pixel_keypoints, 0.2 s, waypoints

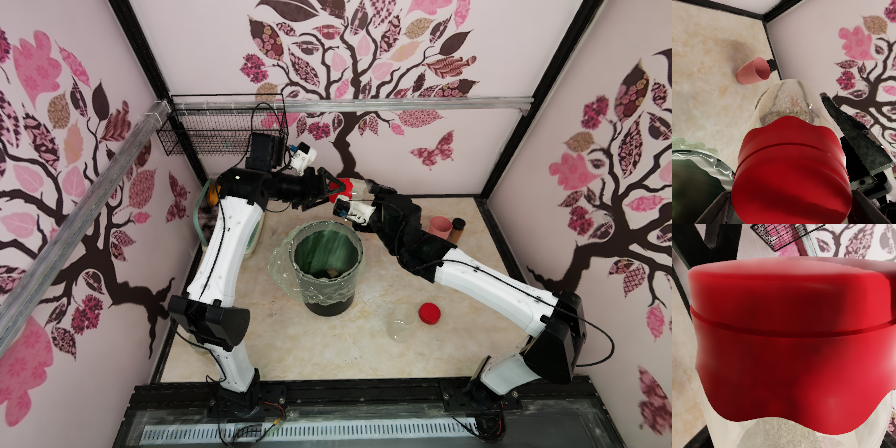R 71 -73 735, -35 -62 71, 36 -78 -51, 74. L -7 -76 689, 84 4 55, 53 -30 -79, 67. Camera 881, 0 -65 -76

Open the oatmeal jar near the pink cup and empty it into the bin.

R549502502523472488531446517 L453444510502443538494464477
